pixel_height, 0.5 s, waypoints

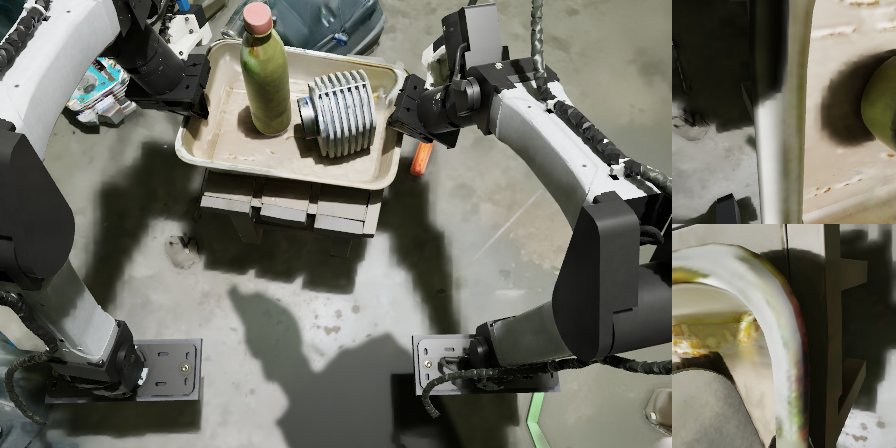R 115 682 358, -44 86 26, 85 50 -20, 8. L -164 653 353, 30 95 -4, 94 -30 -18, 7. Camera 1036, 4 96 28, 100 -4 0

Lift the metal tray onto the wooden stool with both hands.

R401122357500501498524 L198109388500500500533
